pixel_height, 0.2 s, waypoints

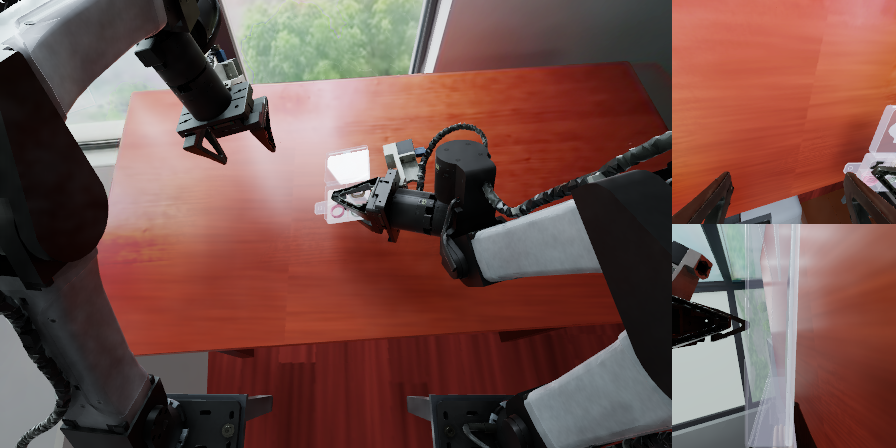R 2 488 257, -89 31 33, 28 95 -11, 11. L -141 460 325, 29 95 -14, 96 -28 7, 80. Camera 559, -1 91 40, 100 1 0

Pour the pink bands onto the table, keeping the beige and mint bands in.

R341199071518494494495 L221151109502504501501
